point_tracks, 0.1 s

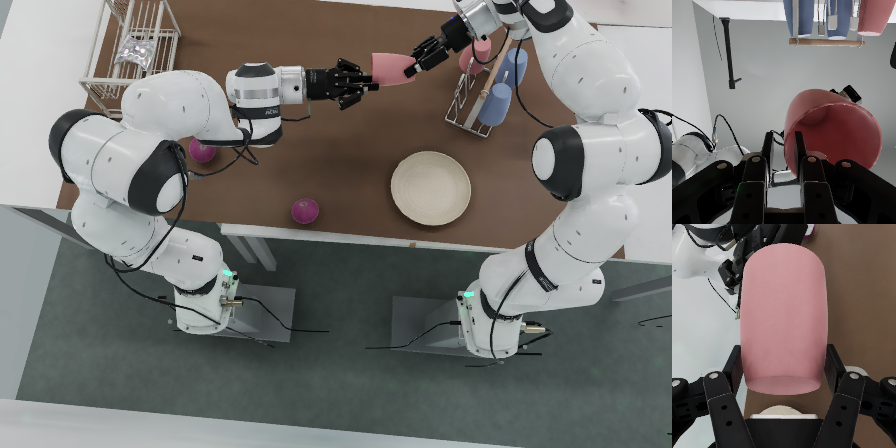R 171 -378 1094, -81 49 33, 0 -56 83, 65. L 91 -341 1081, 100 -3 0, -3 -95 31, 21. Camera 1193, 1 -31 -95
0: (449.8, 39.0, 1.054)
1: (408.3, 74.4, 1.059)
2: (403.8, 64.9, 1.129)
10: (323.9, 84.4, 1.081)
11: (373.1, 75.9, 1.088)
12: (374.0, 90.2, 1.075)

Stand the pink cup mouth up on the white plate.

0: (449.5, 38.7, 1.055)
1: (407.1, 71.9, 1.076)
2: (404.6, 66.8, 1.114)
10: (326.0, 85.6, 1.087)
11: (375.1, 78.8, 1.087)
12: (375.6, 85.9, 1.080)
